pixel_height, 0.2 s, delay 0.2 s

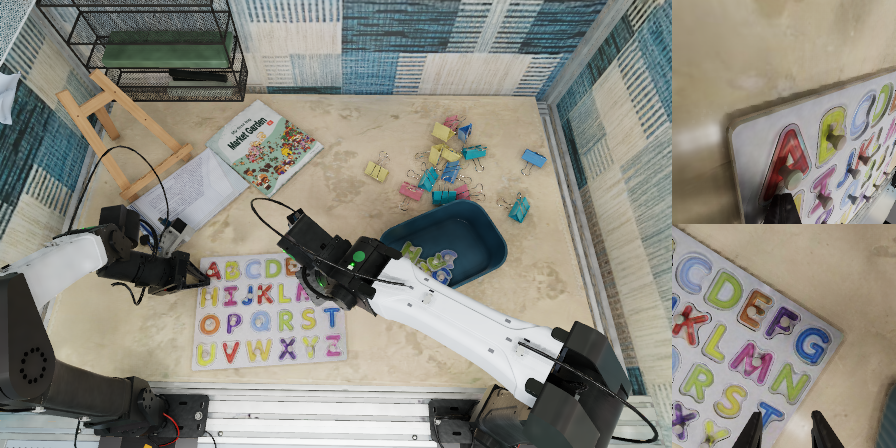R -30 674 199, -21 93 31, 82 -1 57, 28. L -281 773 207, 64 77 2, 77 -64 5, 0. Camera 791, -1 92 40, 100 1 0

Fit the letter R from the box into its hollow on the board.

R348266116499547496501 L202285006496500507500
